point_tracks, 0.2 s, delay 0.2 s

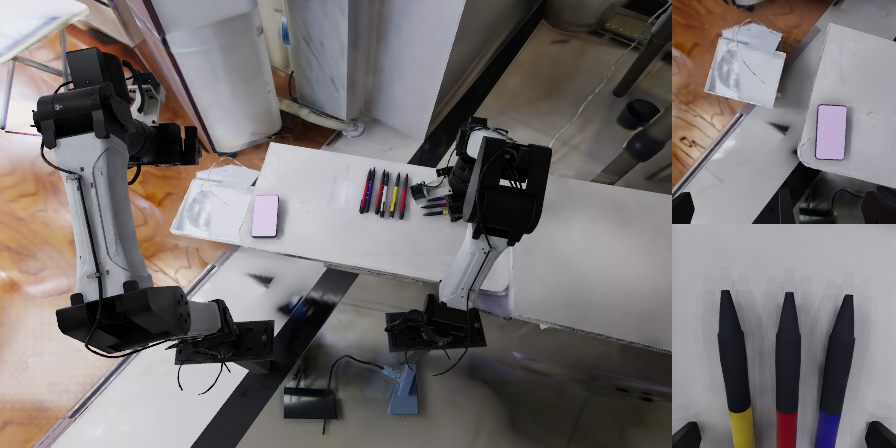R 292 -53 955, 1 46 89, -13 -88 46, 91. L -299 -127 675, 1 -1 100, 100 -5 -1, 94. Camera 841, -1 -46 -89
0: (463.4, 176.3, 0.848)
1: (455.4, 222.1, 0.929)
2: (443.9, 185.3, 0.980)
10: (135.3, 140.1, 0.555)
11: (202.7, 152.7, 0.675)
12: (139.9, 155.9, 0.675)

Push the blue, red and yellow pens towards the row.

0: (463.1, 176.6, 0.850)
1: (455.4, 222.6, 0.930)
2: (443.6, 186.0, 0.981)
10: (135.2, 140.1, 0.555)
11: (202.7, 152.6, 0.674)
12: (139.8, 155.8, 0.675)
